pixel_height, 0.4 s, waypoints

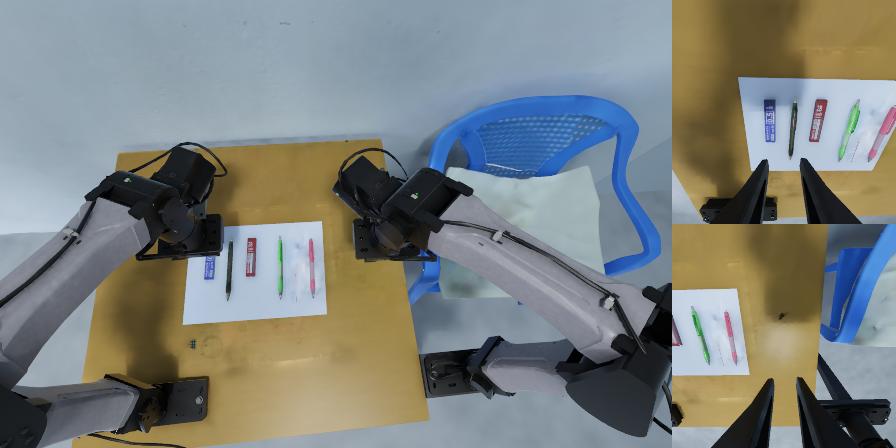R 104 588 185, 0 99 14, 100 -1 7, 25. L -217 628 192, 2 100 7, 99 -2 10, 34. Camera 729, 4 93 36, 100 -5 0

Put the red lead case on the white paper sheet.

R378246141500500500501 L156253139507505504501
